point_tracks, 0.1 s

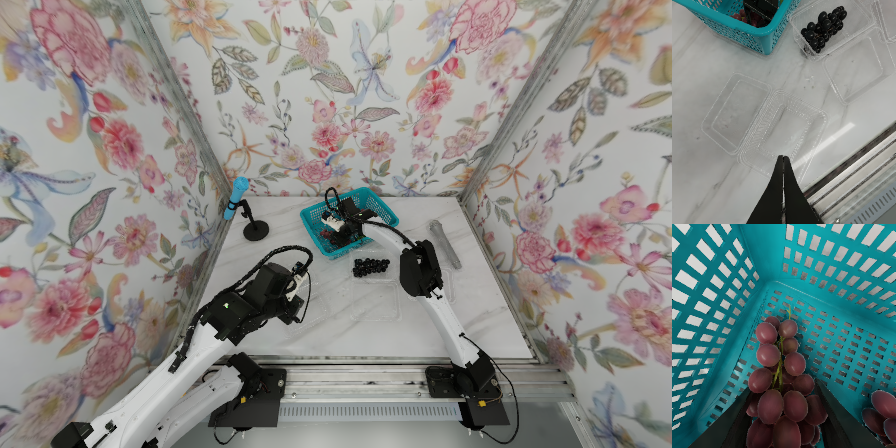R 0 57 960, -42 31 85, 58 -63 51, 55. L -118 220 654, 30 19 93, 83 43 -36, 0. Camera 797, 0 -64 -77
0: (349.0, 229.2, 0.858)
1: (330.8, 243.2, 0.941)
2: (341.0, 231.6, 0.980)
10: (272.3, 305.3, 0.542)
11: (298.2, 301.2, 0.650)
12: (293.0, 297.4, 0.657)

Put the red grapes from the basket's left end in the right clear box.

0: (349.7, 227.8, 0.851)
1: (331.6, 241.4, 0.936)
2: (341.2, 230.6, 0.971)
10: (272.2, 305.3, 0.541)
11: (298.2, 301.1, 0.650)
12: (293.0, 297.4, 0.657)
